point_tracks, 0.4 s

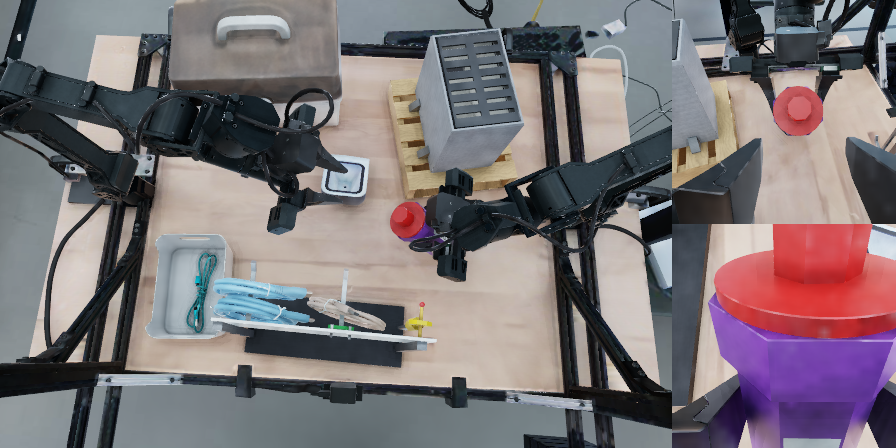R 149 10 819, -65 11 76, 15 -95 27, 54. L 1 -57 685, 86 26 44, -15 95 -26, 45. Camera 942, 0 -27 -96
0: (482.4, 221.5, 0.728)
1: (419.6, 250.2, 0.809)
2: (423.7, 209.5, 0.829)
10: (259.9, 158.2, 0.631)
11: (333.2, 205.7, 0.676)
12: (339.9, 164.2, 0.693)

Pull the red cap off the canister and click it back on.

0: (492.9, 231.6, 0.775)
1: (420.0, 238.1, 0.819)
2: (421.9, 219.8, 0.828)
10: (318.8, 181.8, 0.668)
11: (385.1, 224.6, 0.713)
12: (389.6, 183.9, 0.731)
